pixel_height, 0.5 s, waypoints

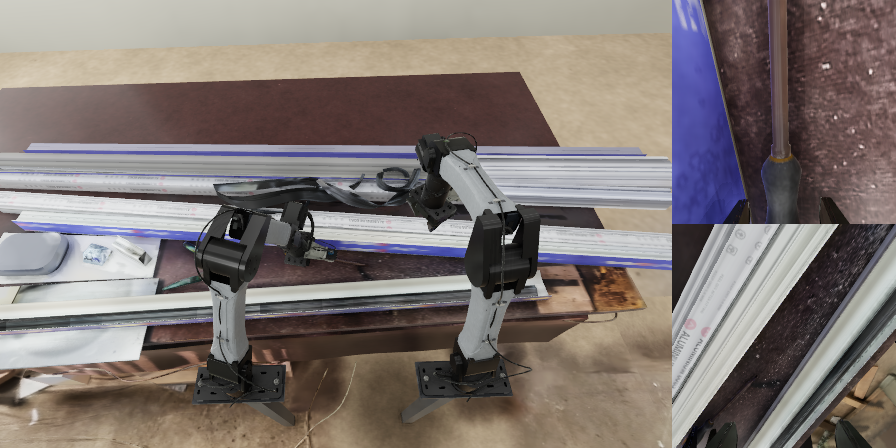R 218 754 519, 0 100 0, 52 0 -85, 56. L -110 951 531, 20 94 27, -21 31 -93, 41. Camera 974, -2 83 56, 100 2 0

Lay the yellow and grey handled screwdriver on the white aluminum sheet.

R426221220500500500501 L307255022500500501459
